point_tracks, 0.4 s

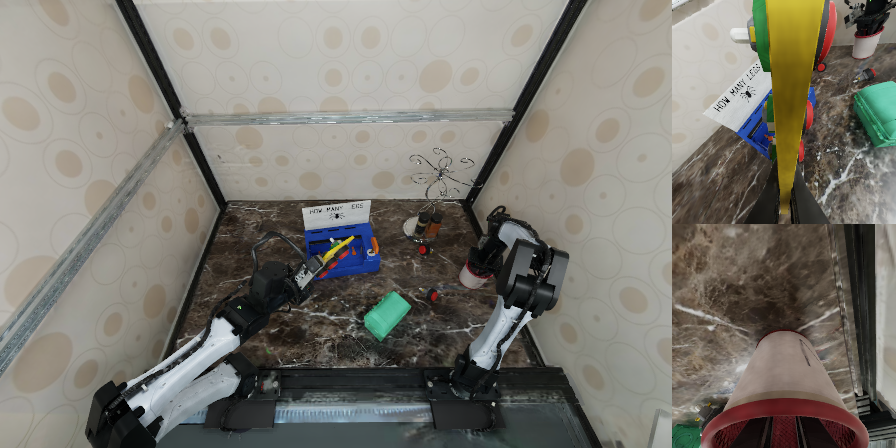R 494 169 928, 1 66 75, 92 29 -26, 20. L -65 137 755, 55 -27 79, 62 76 -18, 8. Camera 883, -1 -65 -76
0: (490.6, 252.3, 0.838)
1: (469.9, 270.0, 0.933)
2: (481.8, 273.8, 0.923)
10: (283.7, 291.1, 0.661)
11: (316.3, 275.4, 0.753)
12: (310.4, 267.7, 0.758)

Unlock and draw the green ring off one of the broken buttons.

0: (498.2, 240.8, 0.784)
1: (473.9, 259.8, 0.882)
2: (488.1, 264.3, 0.871)
10: (288.7, 292.5, 0.650)
11: (320.7, 276.6, 0.743)
12: (317.7, 270.2, 0.744)
